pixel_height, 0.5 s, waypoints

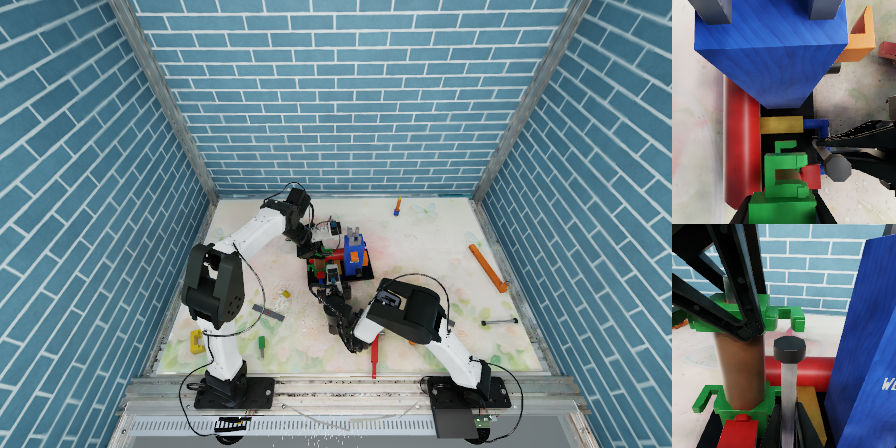R -19 783 451, -12 7 99, 99 -3 12, 7. L -51 722 490, 50 87 7, 13 1 -99, 36. Camera 861, 0 77 64, 100 1 0

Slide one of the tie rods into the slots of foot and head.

R330269089503500506493 L321253134499499501464
